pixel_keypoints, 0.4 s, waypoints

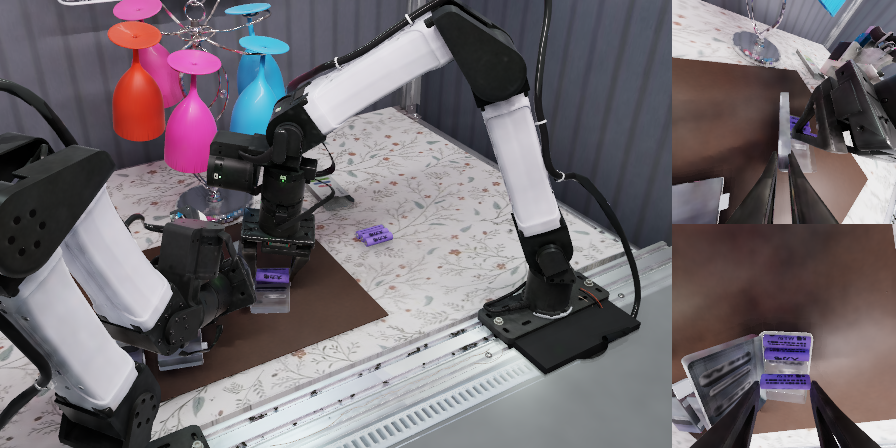R -92 69 970, -15 77 62, 99 9 12, 50. L -146 79 921, 15 -10 98, 91 -37 -17, 10. Camera 621, 0 -84 -54

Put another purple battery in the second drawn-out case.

R446485511415577509458583510 L367612500404580500388589500
